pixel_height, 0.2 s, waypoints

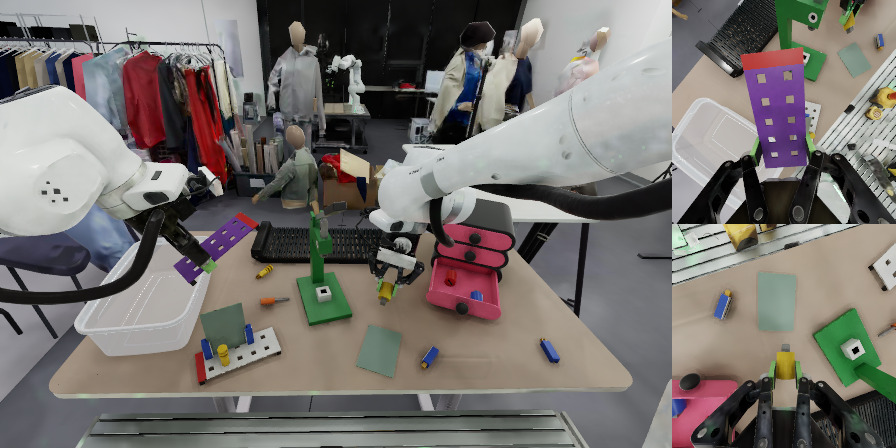R 138 507 564, -17 98 -14, -95 -13 28, 30. L -255 366 481, 29 91 30, 72 0 -69, 70. Camera 589, 1 50 86, 100 -2 0

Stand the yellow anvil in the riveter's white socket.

R376288093533488497470 L202259224500500500460
